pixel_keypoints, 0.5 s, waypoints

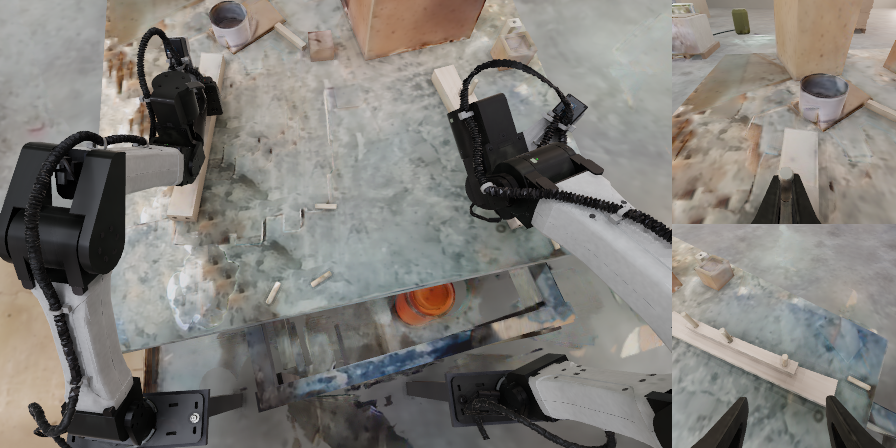R 290 -100 621, 57 -29 77, 68 69 -24, 56. L -273 -289 776, -13 -80 58, 99 -10 8, 8. Camera 708, 4 -36 -93

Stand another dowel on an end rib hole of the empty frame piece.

R667427500666380501706430499 L356340507366279507355281508
